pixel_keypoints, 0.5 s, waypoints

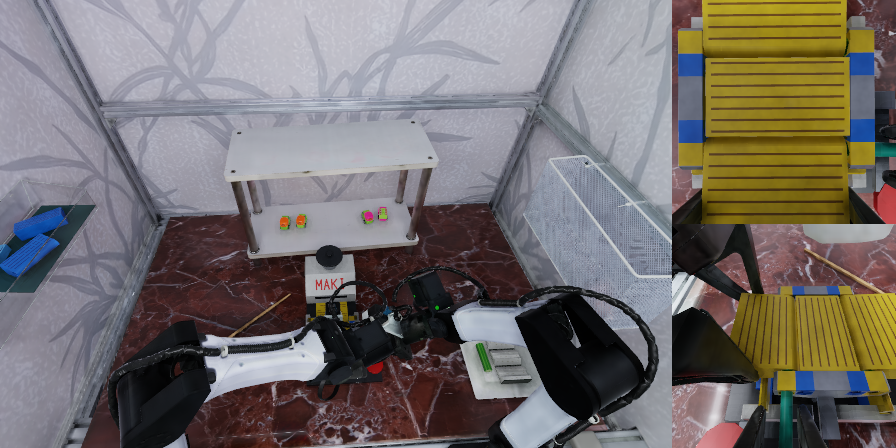R 70 270 785, -85 40 33, -5 -70 71, 19. L -3 297 762, -2 31 95, 100 -5 4, 76. Camera 828, 0 -70 -72

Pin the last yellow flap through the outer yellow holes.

R583653501536692499533663505 L500707500518699500479703500
